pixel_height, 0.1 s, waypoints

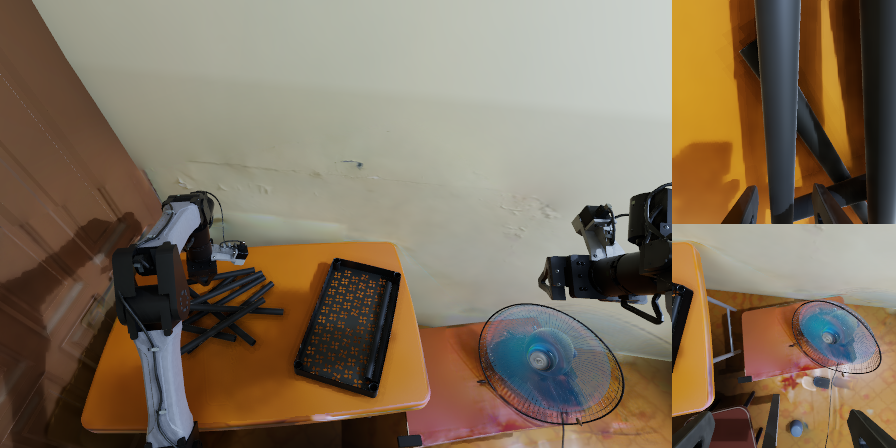R 410 510 342, 4 87 49, 100 -1 -6, 92. L -344 771 534, -12 99 -5, 32 -1 -95, 37. Camera 819, 0 73 69, 100 0 0

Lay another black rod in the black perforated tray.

R572283310 L205277044501499500501
